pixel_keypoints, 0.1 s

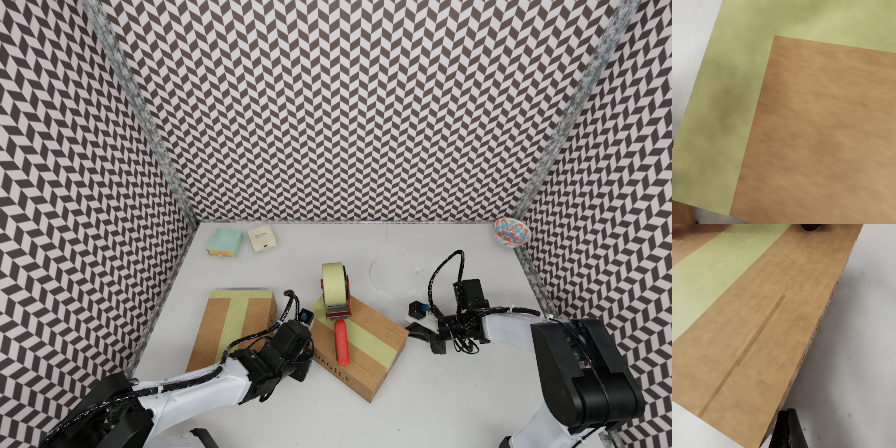R 181 278 835, -81 28 52, 18 -72 67, 0. L -89 319 821, 22 16 96, 91 33 -26, 0. Camera 856, -1 -70 -72

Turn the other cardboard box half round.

R616674461568687470569671477 L452674522478670509469661516
